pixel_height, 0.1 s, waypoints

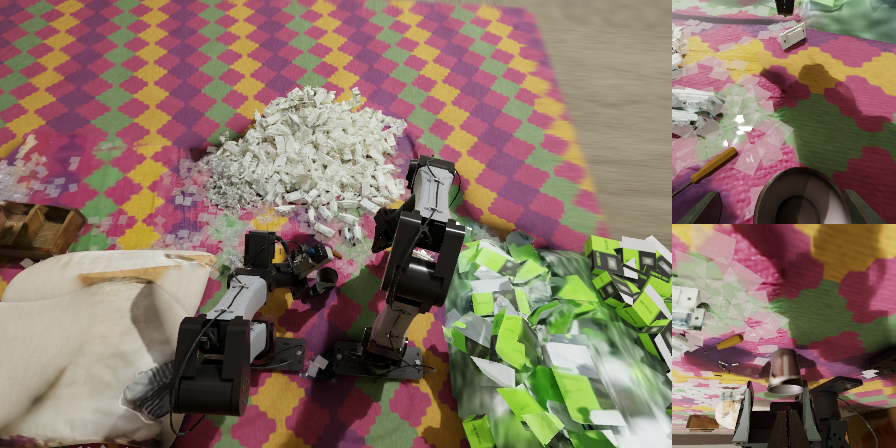R 113 792 399, -47 86 -19, 36 -1 -93, 3. L -5 852 364, 83 48 27, 31 1 -95, 73. Camera 907, 2 86 51, 100 -2 0

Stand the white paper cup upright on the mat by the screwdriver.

R377249114500500500497 L327278050498503495501
